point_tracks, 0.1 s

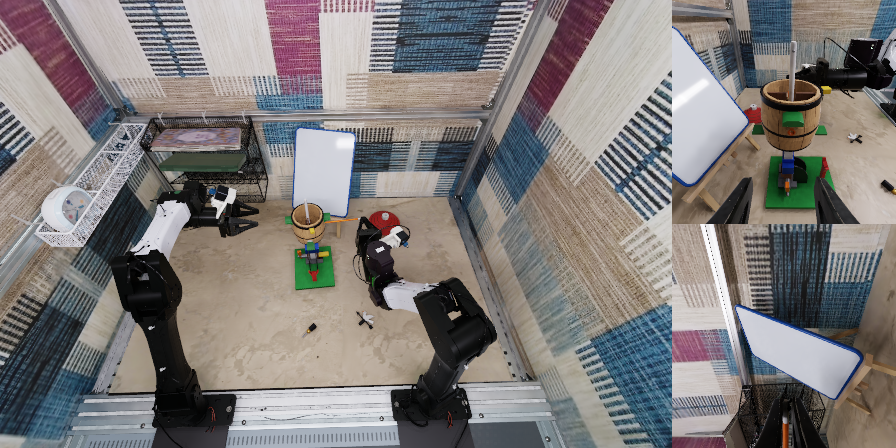R 84 -9 893, -12 -78 62, 0 62 79, 4. L -238 -19 853, 99 1 17, 10 79 -61, 45. Camera 902, -1 -62 -78
0: (371.3, 254.4, 0.820)
1: (364.0, 218.6, 0.884)
2: (363.5, 223.5, 0.903)
10: (210.1, 216.9, 0.833)
11: (253.1, 226.3, 0.834)
12: (254.7, 209.0, 0.873)

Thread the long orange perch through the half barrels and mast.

0: (367.9, 255.0, 0.819)
1: (361.8, 219.4, 0.886)
2: (361.4, 223.6, 0.901)
10: (210.1, 216.9, 0.833)
11: (253.1, 226.4, 0.833)
12: (254.8, 208.9, 0.873)
